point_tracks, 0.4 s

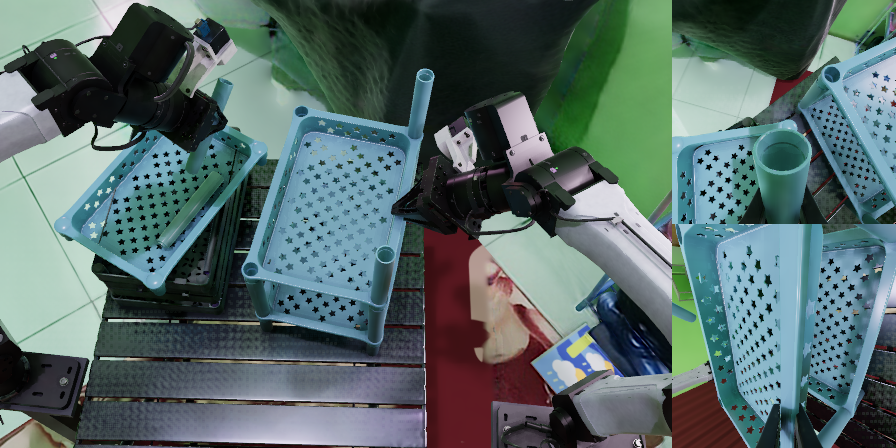R 87 -17 891, -70 16 69, 67 48 57, 11. L -161 -138 909, 42 1 91, 76 53 -36, 19. Camera 988, 0 -47 -88
0: (482.0, 192.3, 0.808)
1: (395.6, 204.5, 0.882)
2: (410.4, 216.3, 0.900)
10: (153.4, 104.2, 0.801)
11: (224.1, 126.5, 0.902)
12: (203.5, 112.5, 0.916)

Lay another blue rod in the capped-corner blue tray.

0: (483.1, 203.3, 0.822)
1: (405.3, 222.6, 0.904)
2: (415.5, 230.3, 0.914)
10: (149.7, 114.2, 0.834)
11: (191.8, 158.9, 0.942)
12: (181.0, 152.2, 0.948)
